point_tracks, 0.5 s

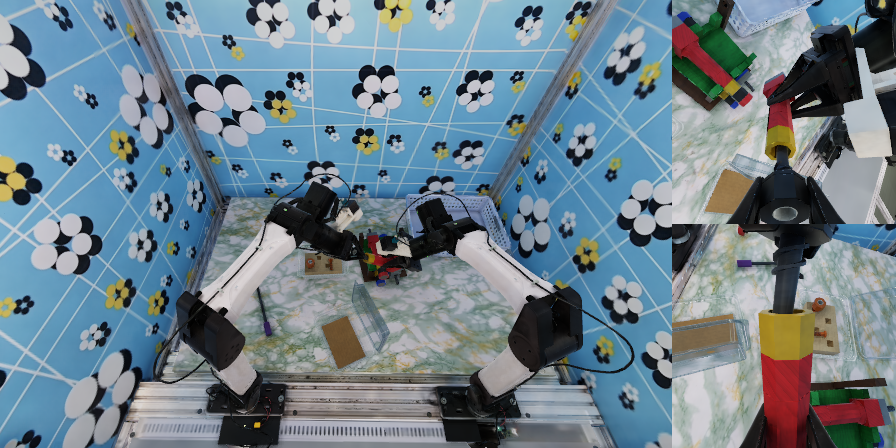R 137 105 802, -74 39 54, -11 -87 47, 26. L 53 78 734, 71 41 57, 60 6 -80, 28. Camera 896, 0 -64 -77
0: (423.3, 246.6, 0.737)
1: (386.2, 269.1, 0.791)
2: (383.0, 253.8, 0.813)
10: (322.0, 236.2, 0.666)
11: (362.8, 255.4, 0.715)
12: (350.6, 252.8, 0.753)

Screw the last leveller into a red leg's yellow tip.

0: (423.4, 246.7, 0.737)
1: (385.4, 265.0, 0.797)
2: (384.0, 258.3, 0.807)
10: (327.2, 238.0, 0.677)
11: (363.2, 256.1, 0.738)
12: (358.1, 255.0, 0.754)
